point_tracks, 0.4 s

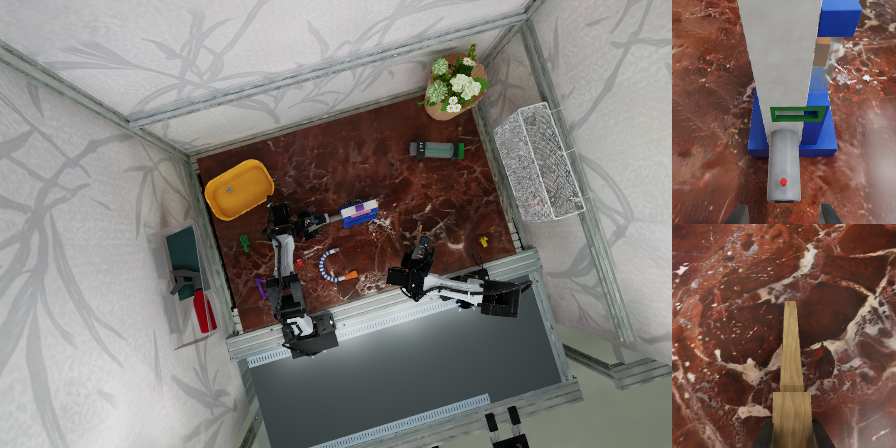R 301 87 1312, 19 -60 78, 97 23 -6, 19. L -38 -12 1314, 83 -23 52, 30 95 -5, 36. Camera 1378, 0 -5 -100
0: (416.7, 270.0, 1.219)
1: (411.8, 246.1, 1.313)
2: (422.2, 248.6, 1.311)
10: (297.2, 228.3, 1.252)
11: (327.9, 227.9, 1.313)
12: (323.4, 213.5, 1.316)

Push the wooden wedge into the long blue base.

0: (403.7, 274.2, 1.220)
1: (395.0, 251.2, 1.316)
2: (402.3, 251.1, 1.316)
